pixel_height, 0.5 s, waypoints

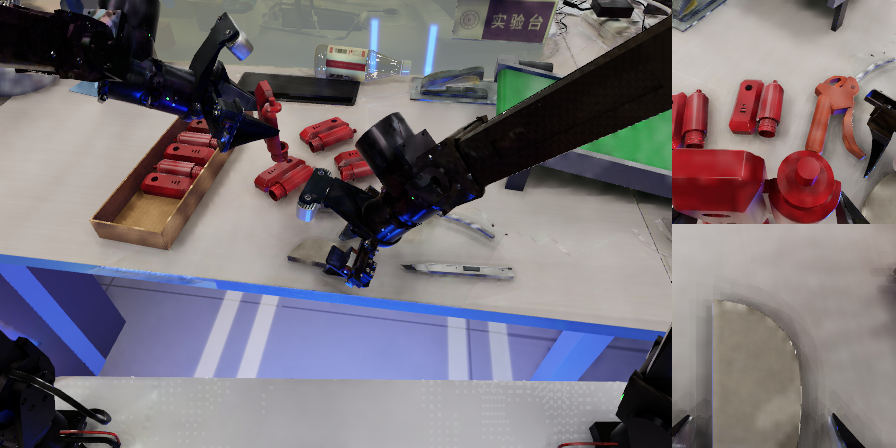R -5 478 395, -54 82 19, 31 -2 95, 65. L -104 329 511, 79 53 31, 37 0 -93, 67. Camera 491, -2 73 69, 100 2 0

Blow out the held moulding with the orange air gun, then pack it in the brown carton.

R347243038499499499501 L263116161500500500460
